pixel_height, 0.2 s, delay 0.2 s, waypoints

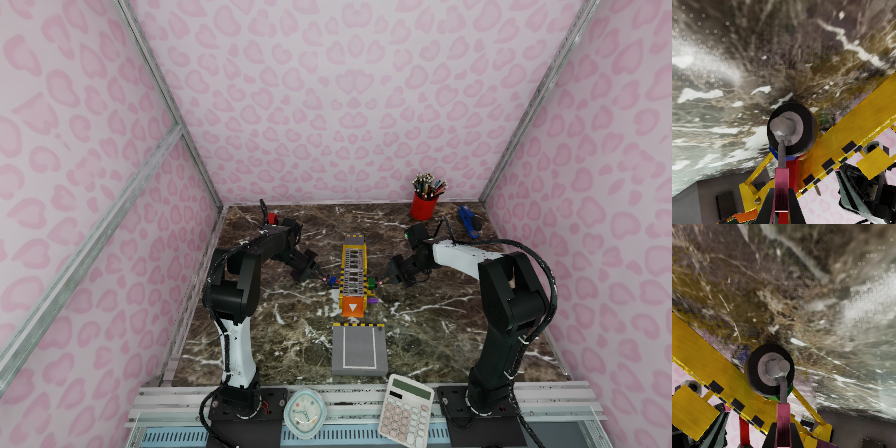R 143 813 452, -66 75 -2, 44 36 -82, 8. L -61 809 466, 66 74 -11, 55 -38 74, 8. Camera 876, -1 76 65, 100 2 0

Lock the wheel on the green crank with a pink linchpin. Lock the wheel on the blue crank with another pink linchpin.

R384281063500500500492 L321277063501499500492
